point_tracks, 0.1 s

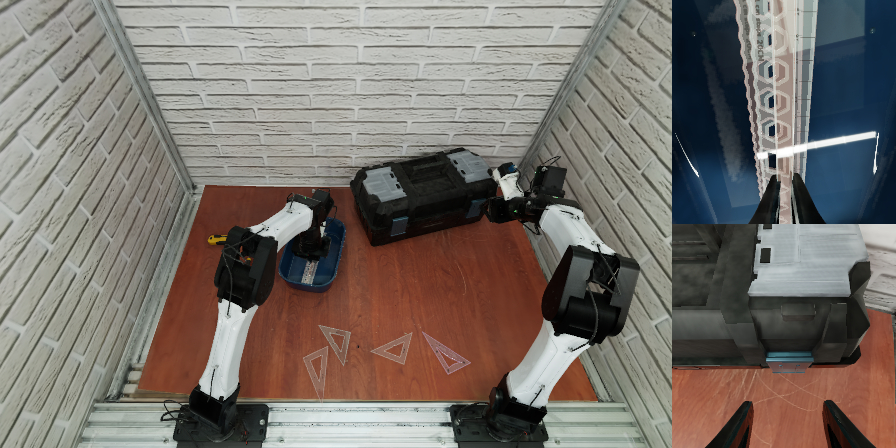R 439 -52 945, -21 -12 97, 96 -21 18, 48. L -68 105 1009, 1 58 81, 98 16 -13, 9. Camera 878, 0 -62 -78
0: (524.0, 208.7, 0.829)
1: (481.2, 207.9, 0.939)
2: (502.3, 203.0, 0.952)
10: (310.5, 236.9, 0.912)
11: (318.1, 259.7, 1.007)
12: (308.7, 258.1, 1.011)

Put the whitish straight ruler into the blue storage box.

0: (524.1, 208.7, 0.829)
1: (481.2, 207.9, 0.939)
2: (502.3, 203.0, 0.951)
10: (310.2, 237.3, 0.912)
11: (324.2, 261.2, 1.005)
12: (302.3, 257.5, 1.014)
